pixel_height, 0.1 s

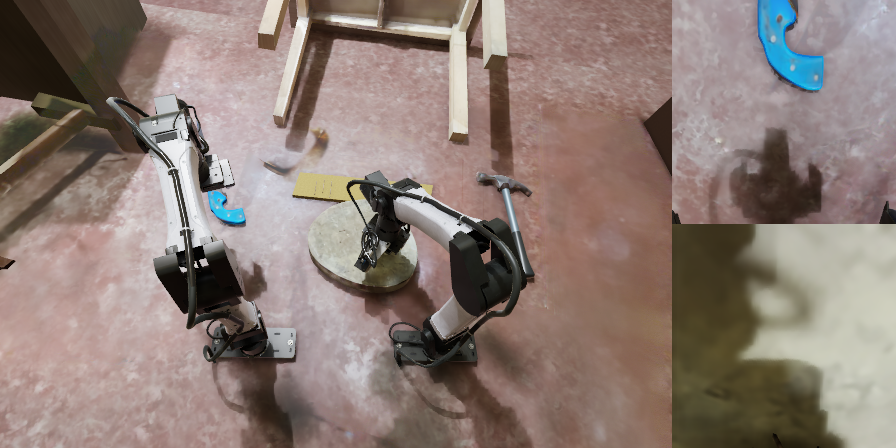R 142 849 396, 0 100 -1, -80 0 59, 23. L -278 672 453, -9 97 21, 94 1 33, 90. Camera 915, 2 88 48, 100 -2 0

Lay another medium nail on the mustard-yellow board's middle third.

R382249062499500498477 L205190243500500500501
